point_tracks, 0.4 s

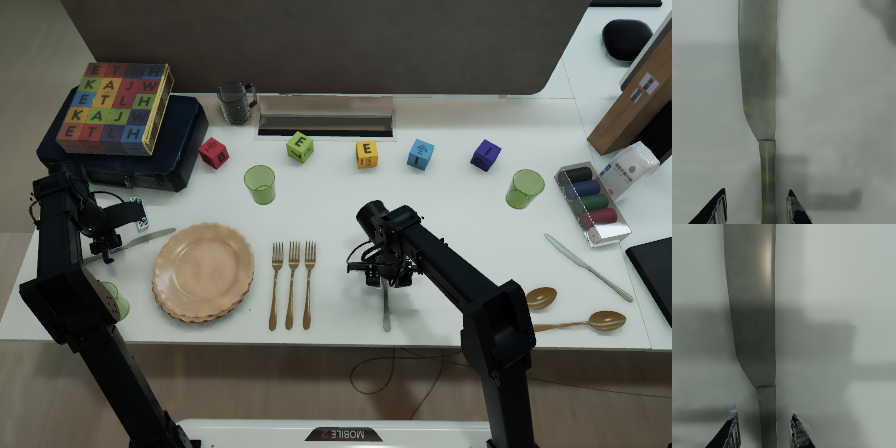R 110 132 986, 1 53 85, 100 2 -3, 23. L -501 37 1018, -3 40 92, 39 85 -35, 28. Camera 958, -1 -47 -88
0: (391.4, 259.1, 0.884)
1: (376.4, 284.2, 0.986)
2: (396.2, 284.6, 0.985)
10: (88.6, 218.6, 0.908)
11: (115.8, 249.7, 1.009)
12: (111.2, 231.3, 1.026)

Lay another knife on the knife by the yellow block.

0: (431.9, 248.5, 0.850)
1: (412.4, 276.5, 0.952)
2: (433.1, 274.3, 0.953)
10: (96.6, 224.9, 0.940)
11: (122.4, 254.2, 1.042)
12: (117.5, 236.2, 1.059)
